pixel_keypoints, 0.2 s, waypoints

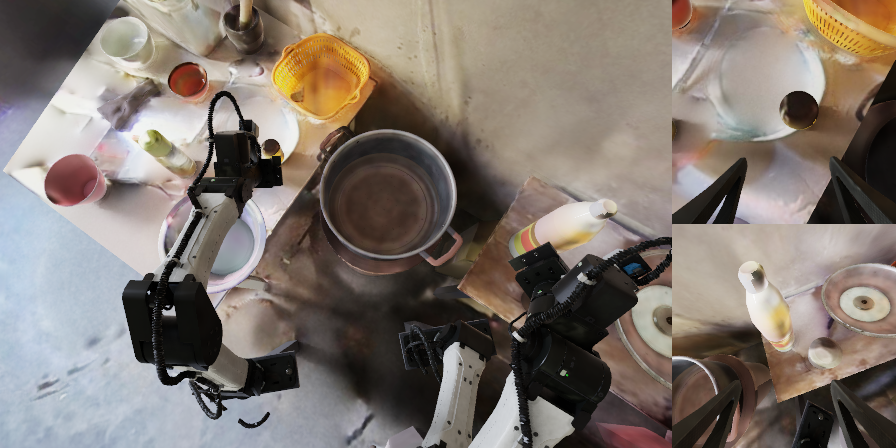R 379 86 556, 58 -26 77, 56 82 -14, 93. L -186 -143 807, 5 -36 93, 100 0 -6, 85. Camera 826, -5 -23 -97

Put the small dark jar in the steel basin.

R723646539717567533762661499 L412425496447406494408405495
